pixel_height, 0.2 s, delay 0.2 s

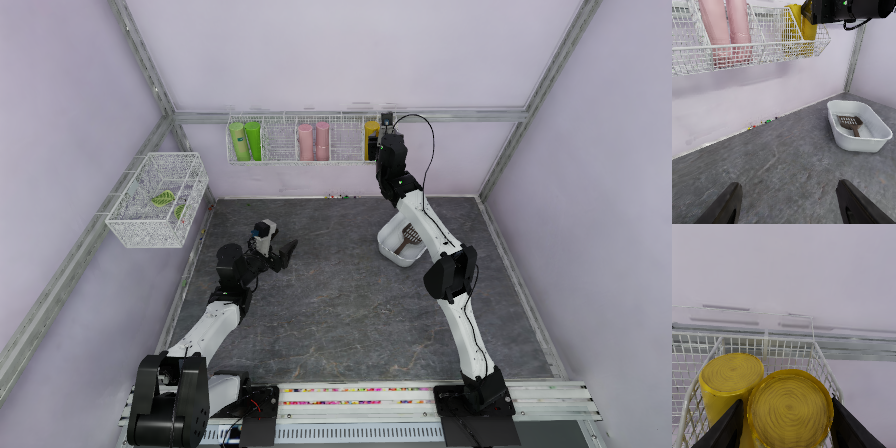R 153 515 779, 8 -3 100, 99 -11 -9, 54. L -143 658 486, 56 10 82, 82 -1 -57, 67. Camera 896, 0 78 63, 100 0 0

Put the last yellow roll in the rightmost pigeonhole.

R386134375499499501501
